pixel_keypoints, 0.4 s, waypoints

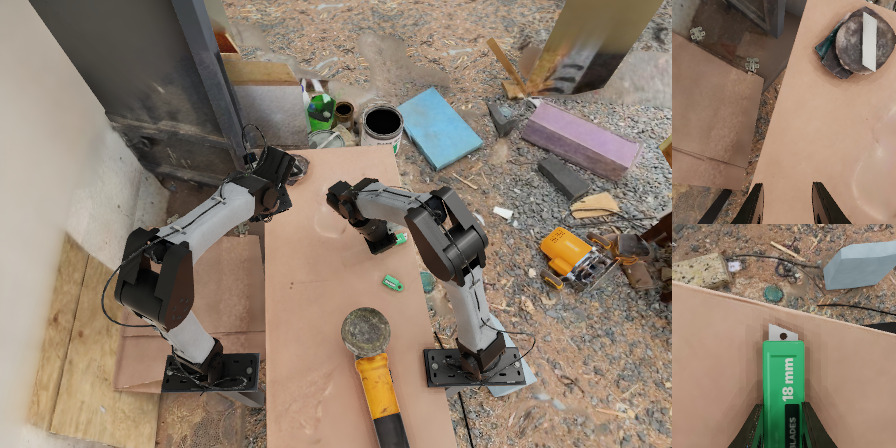R 131 44 1064, 42 33 85, 33 81 -48, 25. L -164 -49 1004, -12 2 99, 92 -37 11, 33. Camera 967, -2 -49 -87

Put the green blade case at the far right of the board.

R535483463546498465551508477 L430465500444463501421477500
